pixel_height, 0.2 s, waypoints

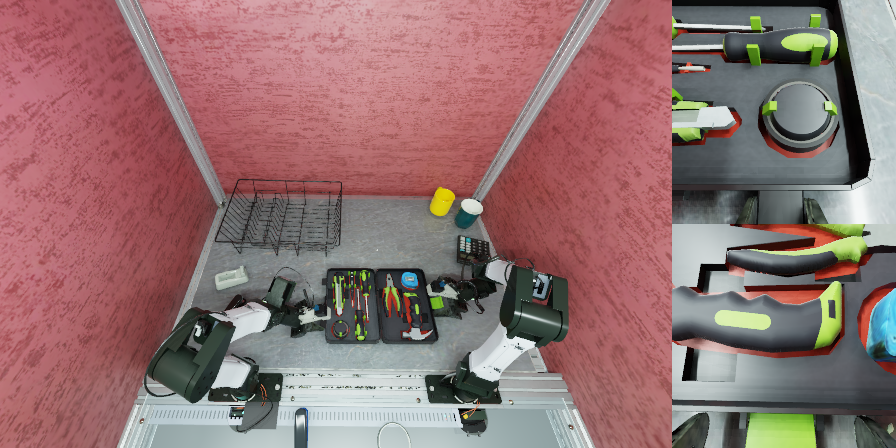R 338 872 358, -64 77 0, 0 0 100, 85. L -42 871 285, 77 64 0, 0 0 -100, 25. Camera 898, 1 78 62, 100 -1 0

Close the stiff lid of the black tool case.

R435303027500500499501 L321322051499500500475
